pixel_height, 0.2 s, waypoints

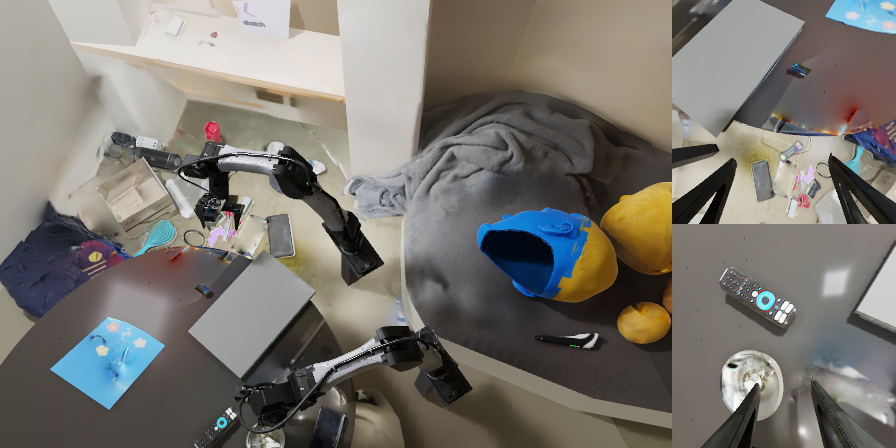R -192 1749 309, -50 86 -8, 15 17 97, 51. L -344 1718 849, -5 77 -63, -99 2 10, 92. Camera 1821, 0 90 44, 100 0 0

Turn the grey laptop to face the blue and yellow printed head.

R255392068528464498518 L228236092513510480500
